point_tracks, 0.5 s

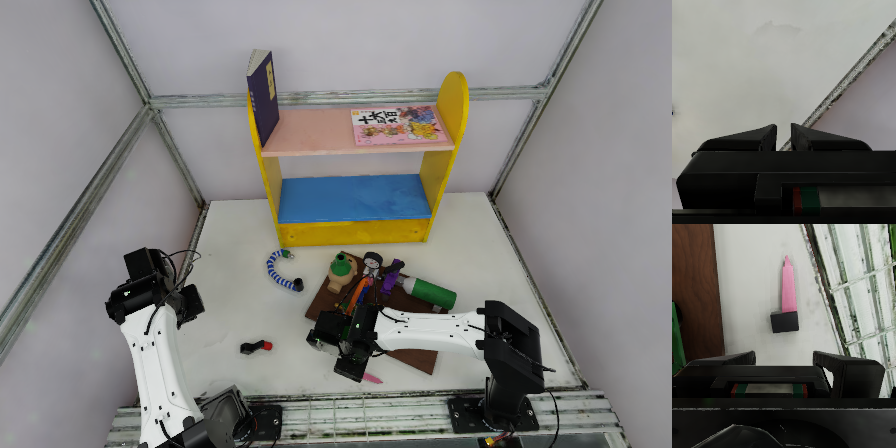R 39 348 775, -8 62 78, -36 71 -60, 56. L -347 204 708, -18 36 92, -87 38 -32, 11. Camera 877, -2 -65 -76
0: (357.7, 347.2, 0.682)
1: (356.2, 347.4, 0.798)
2: (346.1, 377.1, 0.753)
10: (169.1, 306.6, 0.598)
11: (178.5, 315.7, 0.703)
12: (192.5, 309.3, 0.713)

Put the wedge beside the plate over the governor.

0: (361.9, 351.4, 0.689)
1: (359.7, 350.6, 0.806)
2: (351.1, 380.7, 0.760)
10: (167.1, 306.1, 0.592)
11: (175.8, 313.4, 0.698)
12: (189.4, 307.2, 0.708)
